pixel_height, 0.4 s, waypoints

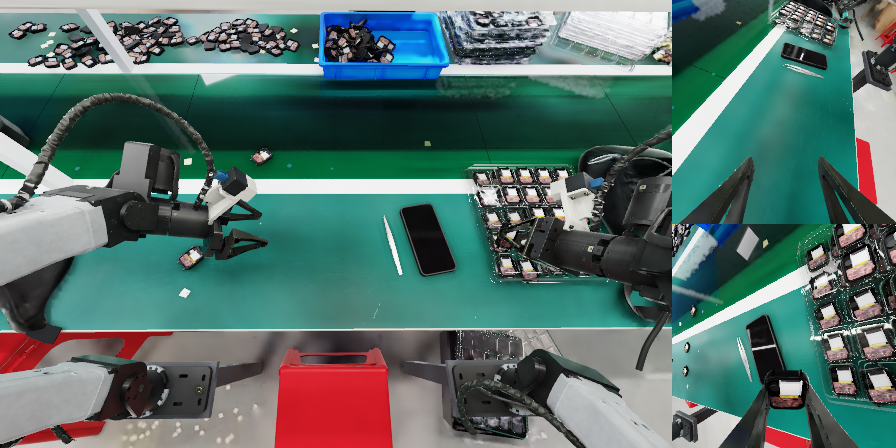R 313 445 183, -32 79 52, 88 45 -15, 35. L -142 466 208, 79 59 14, 32 -21 -92, 66. Camera 562, 1 91 42, 100 -1 0

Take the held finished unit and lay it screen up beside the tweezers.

R479225128516500529465 L280215119517511470501
